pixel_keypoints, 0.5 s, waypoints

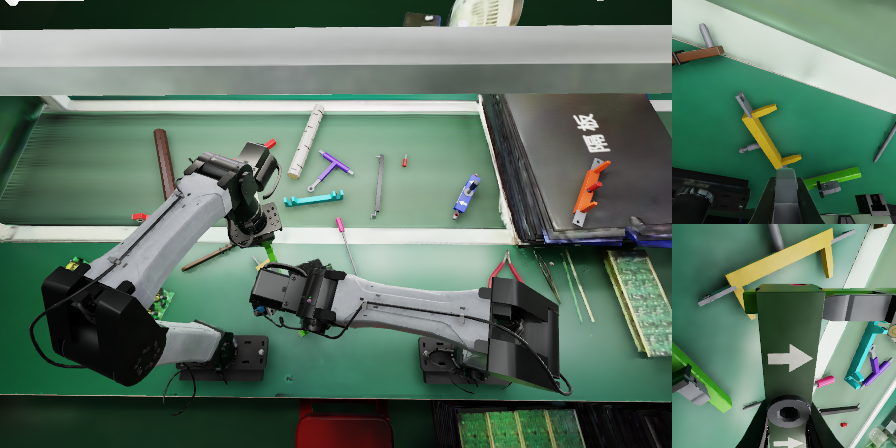R -55 120 669, -11 -4 99, -31 -95 -7, 26. L -156 37 682, 7 46 89, 94 -32 9, 14. Camera 773, -2 -38 -92

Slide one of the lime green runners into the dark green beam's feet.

R477604500476589499474576501 L413492500435527500427532501
